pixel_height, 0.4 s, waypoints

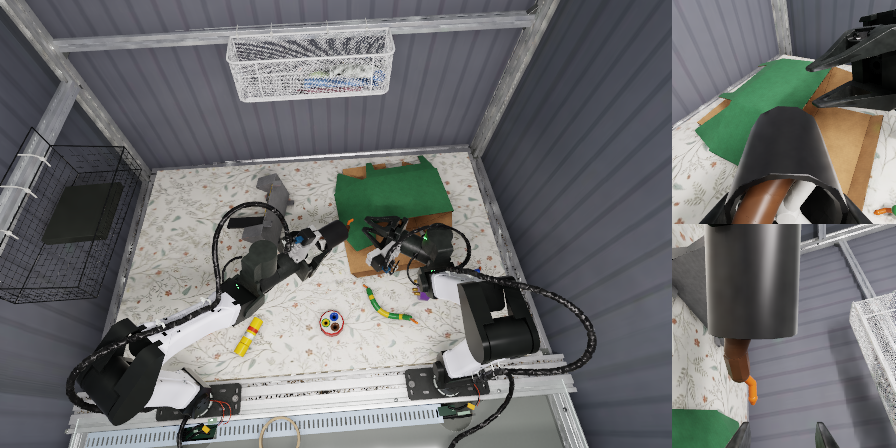R 70 776 452, -87 1 49, 12 -96 23, 36. L -50 772 401, 72 26 64, 63 15 -76, 57. Camera 962, -1 86 51, 100 1 0

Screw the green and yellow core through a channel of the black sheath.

R367242158469518493499 L313241205479486477459
